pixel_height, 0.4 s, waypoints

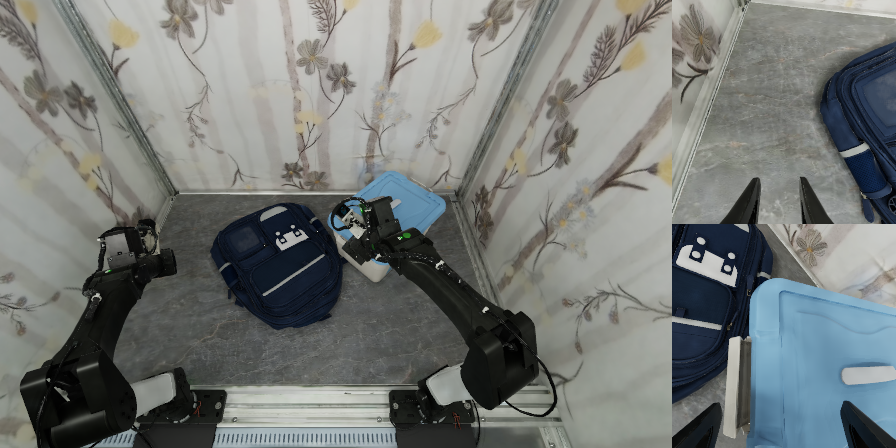R 74 656 502, -21 70 68, 66 -42 63, 86. L -465 718 461, -13 72 68, 98 -1 19, 30. Camera 880, 1 77 63, 100 -1 0

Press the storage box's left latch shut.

R360234230500495503501 L166259162500500500499
